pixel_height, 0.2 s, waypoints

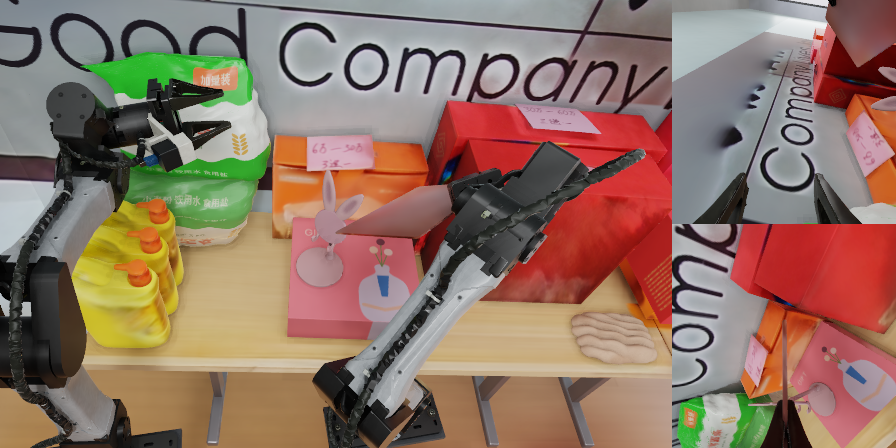R 243 483 480, 4 56 82, 40 74 -53, 3. L -126 442 583, 96 -13 25, 16 98 -11, 49. Camera 878, 8 76 65, 99 -11 0

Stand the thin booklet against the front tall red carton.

R468225357485506494497 L219110436500500500501
